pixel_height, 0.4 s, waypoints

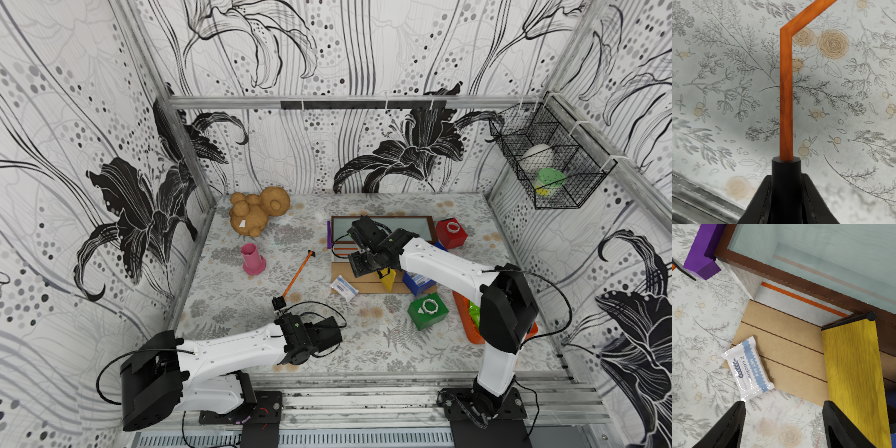R 79 766 490, -17 89 43, 94 0 35, 57. L -124 829 291, -22 87 44, 91 2 42, 17. Camera 908, 0 77 64, 100 0 0

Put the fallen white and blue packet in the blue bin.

R348272103510463506501 L291338079500500500483
